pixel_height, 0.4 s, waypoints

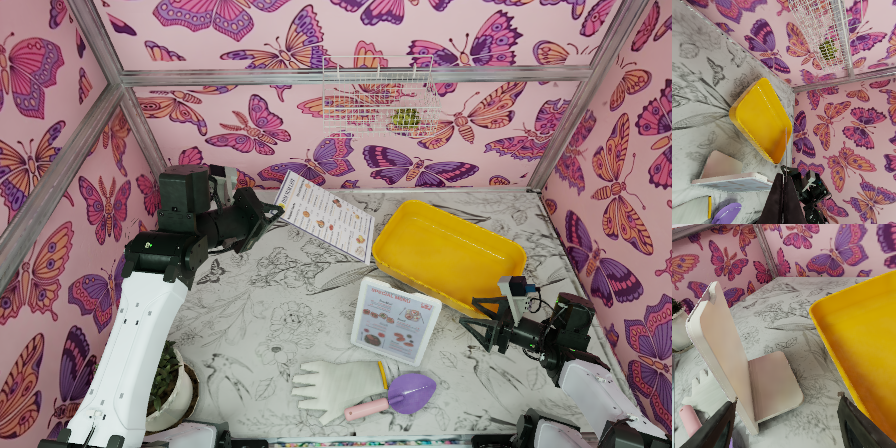R 284 761 365, -81 24 54, 59 35 73, 69. L -103 532 449, 65 43 63, 50 -86 8, 0. Camera 911, 0 79 62, 100 0 0

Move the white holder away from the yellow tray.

R461322165516481507501 L259212397529503525499
